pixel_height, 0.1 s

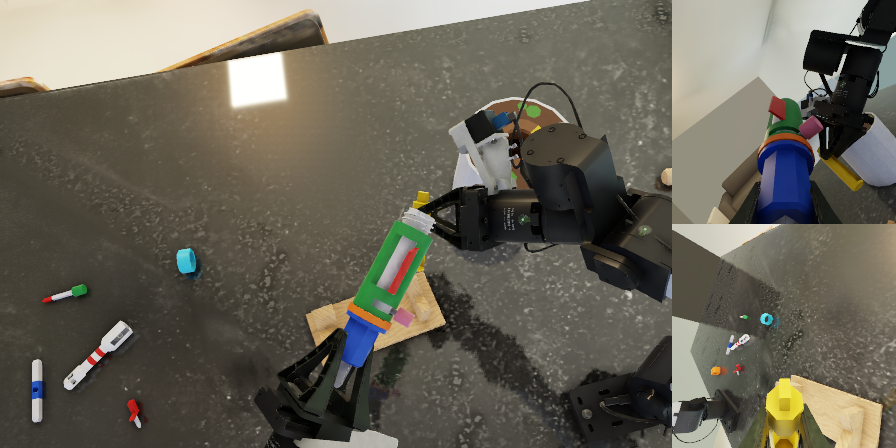R 56 630 270, -82 51 26, 57 71 41, 20. L -31 547 102, 49 -27 83, 71 67 -21, 30. Camera 844, -8 92 38, 100 8 0

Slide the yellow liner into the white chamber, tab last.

R447173288485514541480 L351350287499500503470
